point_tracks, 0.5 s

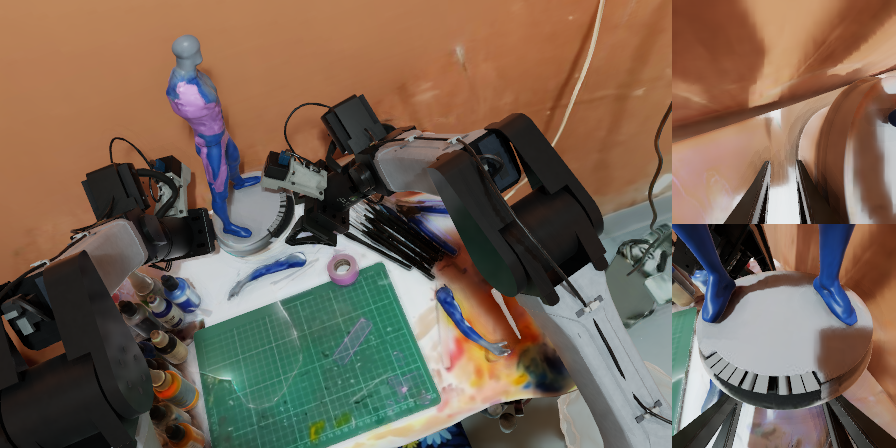R -64 -8 836, -70 40 58, 2 -81 58, 77. L -205 11 847, 25 -7 96, 95 -18 -26, 27. Camera 698, -18 -54 -82
0: (350.3, 184.5, 0.766)
1: (292.6, 244.9, 0.808)
2: (296.6, 194.6, 0.864)
10: (162.6, 238.8, 0.731)
11: (218.9, 228.6, 0.841)
12: (192.7, 233.7, 0.853)

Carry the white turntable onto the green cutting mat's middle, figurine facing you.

0: (342.4, 175.4, 0.725)
1: (280.5, 240.1, 0.762)
2: (281.0, 186.5, 0.816)
10: (172.0, 226.5, 0.705)
11: (235.0, 214.0, 0.808)
12: (208.4, 218.9, 0.825)
